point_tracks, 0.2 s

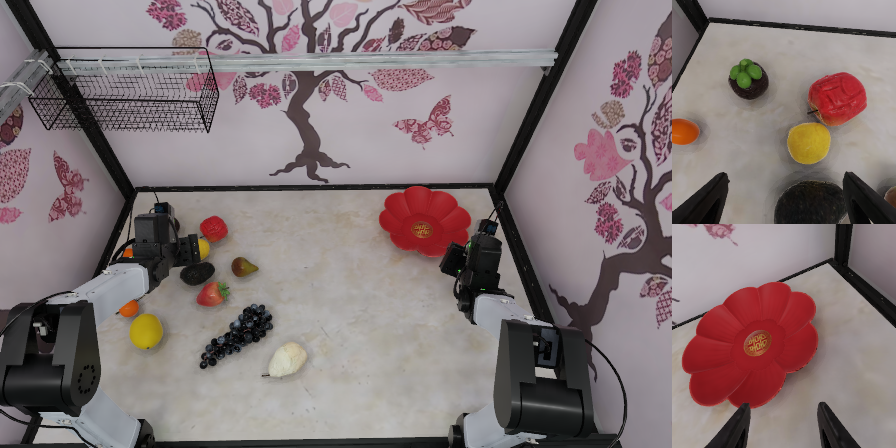R 297 66 944, 9 -34 94, 93 36 4, 50. L -390 54 964, -15 -14 98, 99 -11 13, 81. Camera 889, 0 -64 -77
0: (471.3, 274.5, 0.832)
1: (446.4, 246.2, 0.943)
2: (473.4, 256.6, 0.945)
10: (163.1, 257.1, 0.847)
11: (198.3, 243.7, 0.971)
12: (155.2, 248.4, 0.957)

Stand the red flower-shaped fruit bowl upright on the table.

0: (481.5, 263.2, 0.843)
1: (448.9, 245.1, 0.958)
2: (472.7, 258.5, 0.966)
10: (168.0, 244.3, 0.860)
11: (204.3, 245.1, 0.984)
12: (162.5, 249.4, 0.973)
